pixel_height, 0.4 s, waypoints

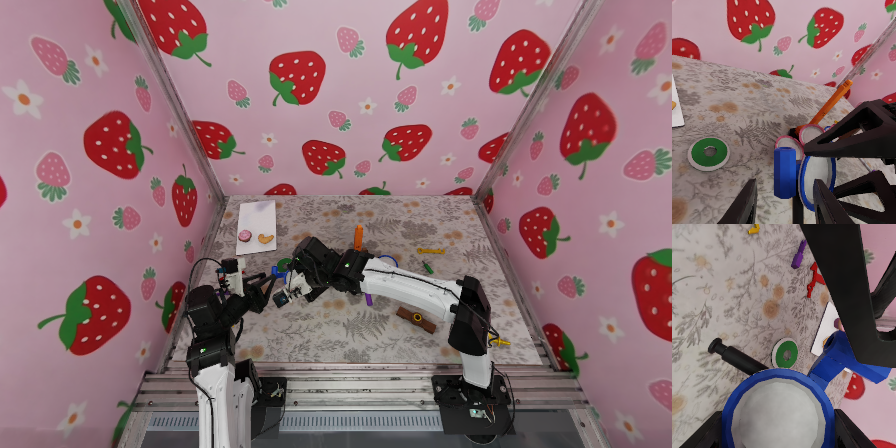R -114 692 365, -58 75 32, -47 -63 62, 69. L -193 663 351, 52 23 83, 81 -43 -39, 39. Camera 886, -1 78 63, 100 1 0

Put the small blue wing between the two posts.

R298279191500500500459 L274272214500500500501
